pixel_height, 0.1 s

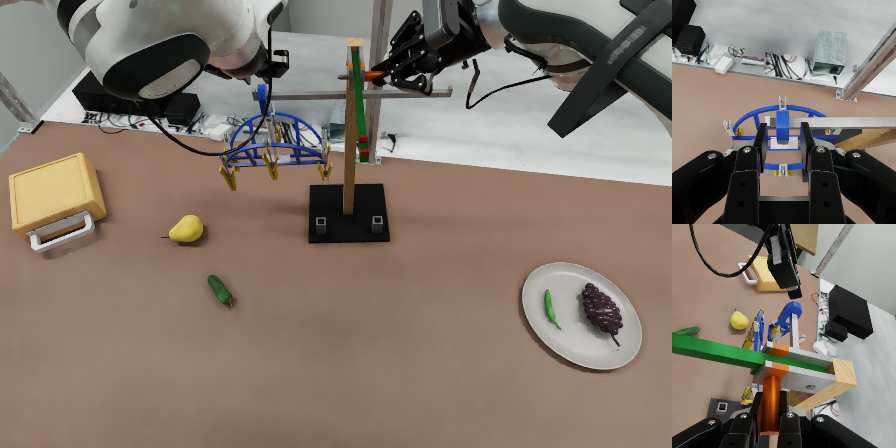R 73 357 549, -71 65 27, -3 -42 91, 17. L -143 384 586, 0 76 65, 100 -1 1, 31. Camera 839, 0 82 57, 100 0 0

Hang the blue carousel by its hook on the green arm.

R381075482500500500483 L259082435500500500501
